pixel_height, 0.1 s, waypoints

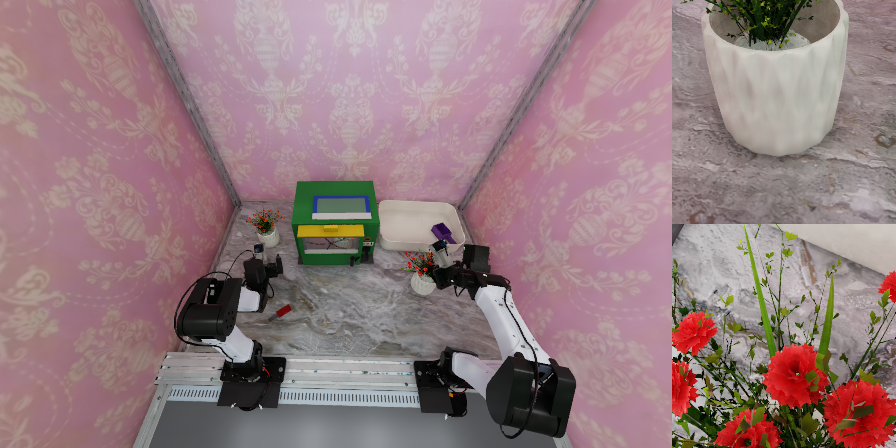R 338 743 386, -28 77 57, 92 4 39, 19. L -284 823 485, -12 40 91, 99 1 12, 92. Camera 889, 0 78 63, 100 0 0

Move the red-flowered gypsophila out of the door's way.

R437263159510498500485 L266258066
